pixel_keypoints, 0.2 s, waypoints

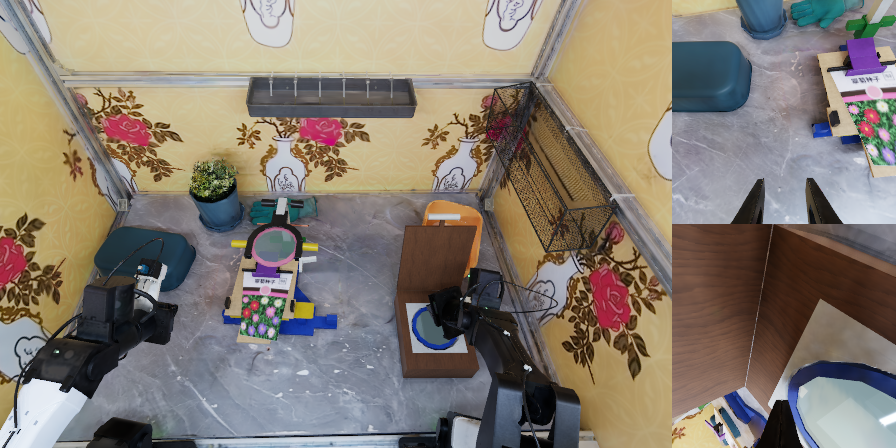R 228 196 908, -29 6 96, 27 96 3, 0. L -343 170 772, 7 -9 99, 99 16 -6, 29. Camera 902, 1 -65 -76

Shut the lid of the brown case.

R629630483597608486599620487 L295657494346630493321624497
